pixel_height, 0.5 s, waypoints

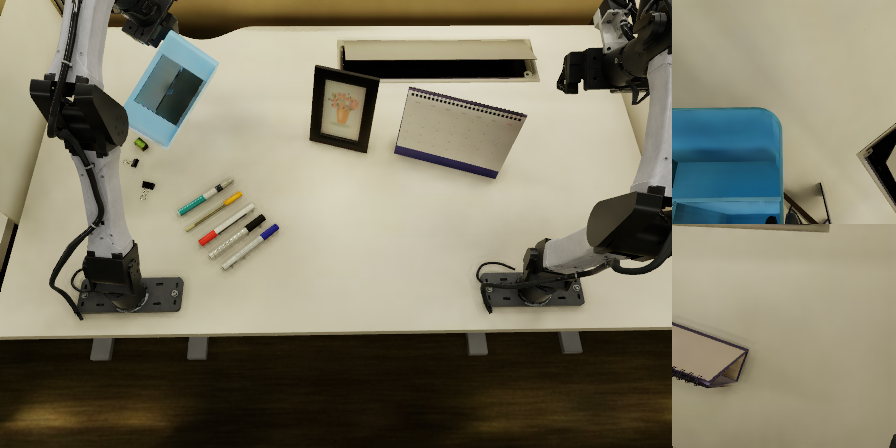R 445 674 588, 0 89 46, 100 -2 4, 92. L -308 746 750, 26 93 24, 51 -35 79, 2. Camera 972, 1 91 42, 100 -1 0

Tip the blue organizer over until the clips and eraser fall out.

R589082299500500500500 L199037245528534527498
